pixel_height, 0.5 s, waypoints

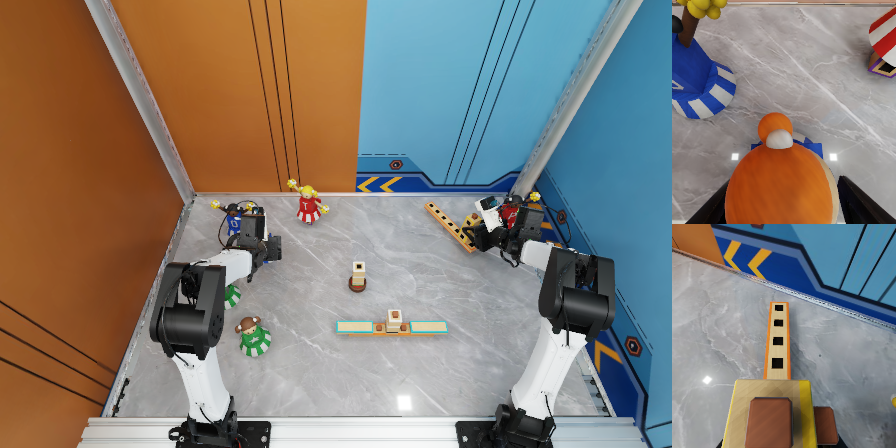R 412 806 664, -42 50 76, 87 -1 49, 43. L -213 827 613, -2 72 70, 100 1 2, 71. Camera 883, 0 77 64, 100 0 0

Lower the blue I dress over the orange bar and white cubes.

R471227077500500500457 L264245057500500500429
